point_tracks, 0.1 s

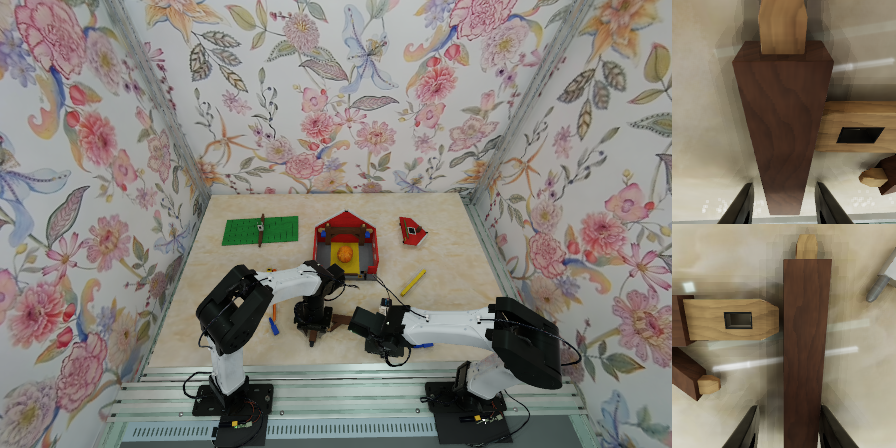R 131 354 826, 1 49 87, 99 12 -8, 37. L -67 327 845, -5 83 56, 99 11 -8, 37. Camera 872, 1 -65 -76
0: (386.6, 339.1, 0.721)
1: (371.0, 343.1, 0.828)
2: (390.5, 346.2, 0.823)
10: (313.7, 306.3, 0.778)
11: (323.1, 334.3, 0.843)
12: (304.3, 331.6, 0.847)

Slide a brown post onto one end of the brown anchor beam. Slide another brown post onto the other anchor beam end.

0: (389.6, 336.6, 0.710)
1: (373.1, 341.6, 0.817)
2: (393.8, 344.7, 0.811)
10: (311.0, 303.9, 0.763)
11: (321.1, 332.7, 0.828)
12: (301.2, 329.8, 0.833)
